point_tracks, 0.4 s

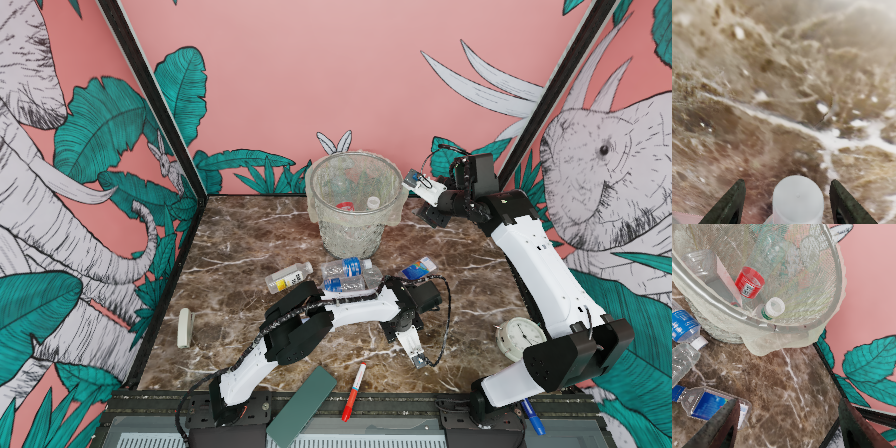R 221 -58 762, -32 -12 94, 53 -84 7, 66. L 186 303 853, 21 57 80, -92 39 -4, 55. Camera 884, 1 -64 -77
0: (456.4, 203.5, 0.649)
1: (414.6, 215.3, 0.759)
2: (432.0, 186.6, 0.765)
10: (400.2, 317.7, 0.757)
11: (389.6, 336.6, 0.851)
12: (414.0, 325.9, 0.854)

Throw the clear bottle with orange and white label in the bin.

0: (456.4, 203.6, 0.649)
1: (414.6, 215.5, 0.759)
2: (432.1, 186.5, 0.765)
10: (398.7, 318.5, 0.759)
11: (390.4, 336.0, 0.854)
12: (409.0, 327.9, 0.856)
